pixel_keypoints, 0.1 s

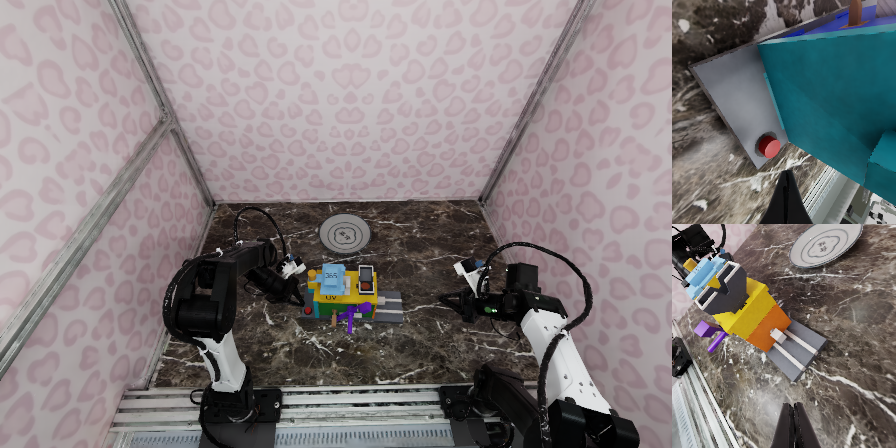R 286 198 769, -73 4 68, 67 -16 72, 0. L -105 237 868, 67 62 40, 68 -29 -68, 0. Camera 874, 0 -66 -75

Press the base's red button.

R658624496607616497610613497 L436584504467617503463618503
